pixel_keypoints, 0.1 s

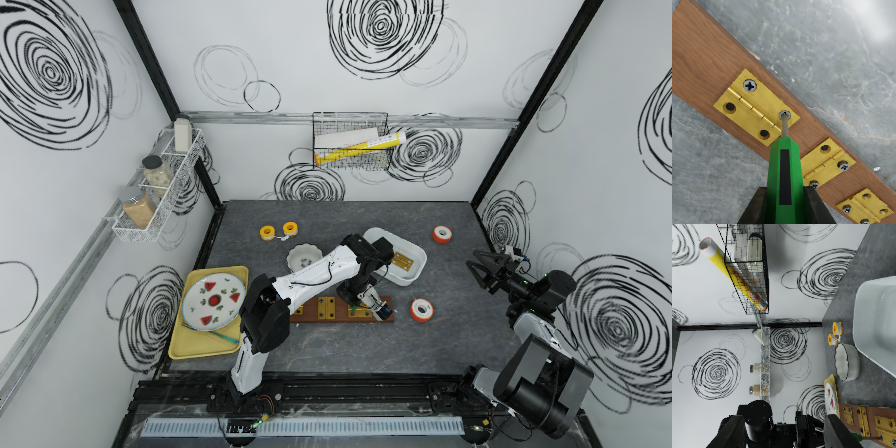R 388 98 774, -71 -55 44, -3 65 76, 49. L 54 221 810, -2 64 76, -70 54 -47, 21. Camera 900, 2 -64 -77

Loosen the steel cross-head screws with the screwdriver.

R680594500644541496632563504 L521582500515615506520610494
